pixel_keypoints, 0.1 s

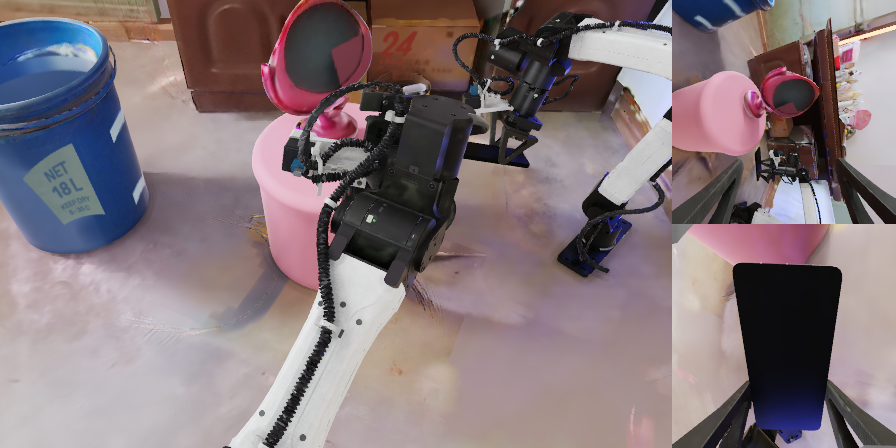R 326 -147 1082, -32 81 50, 2 -52 86, 74. L 33 -110 653, -27 -54 79, 16 -84 -52, 93. Camera 865, 0 -68 -73

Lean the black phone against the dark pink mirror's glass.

R706290454674382454663369427 L563448522549294499518418514
